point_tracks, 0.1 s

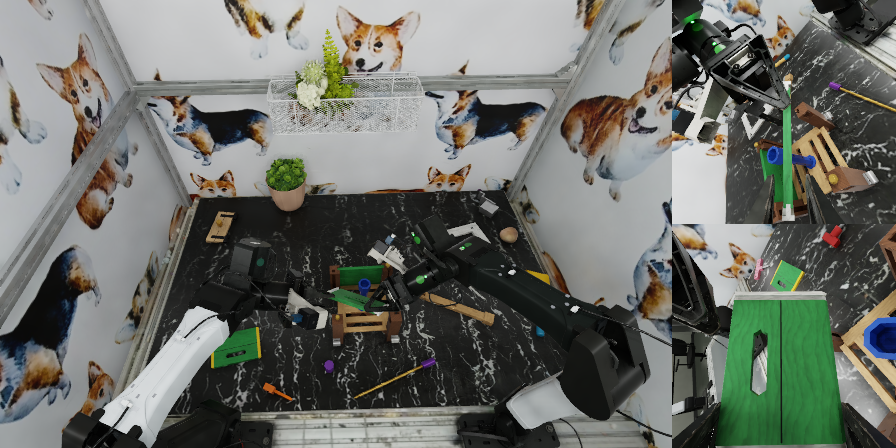R 86 171 749, -80 52 31, 38 3 92, 86. L -18 159 713, 90 18 40, -22 97 8, 23. Camera 891, -1 -64 -76
0: (424.5, 277.0, 0.712)
1: (368.6, 307.6, 0.701)
2: (382.1, 298.9, 0.798)
10: (270.3, 295.8, 0.665)
11: (324.9, 311.3, 0.714)
12: (329.6, 291.3, 0.711)

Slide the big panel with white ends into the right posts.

0: (424.5, 277.1, 0.712)
1: (371.6, 305.9, 0.720)
2: (379.8, 300.5, 0.779)
10: (275.1, 295.4, 0.668)
11: (329.0, 311.3, 0.717)
12: (333.8, 291.5, 0.714)
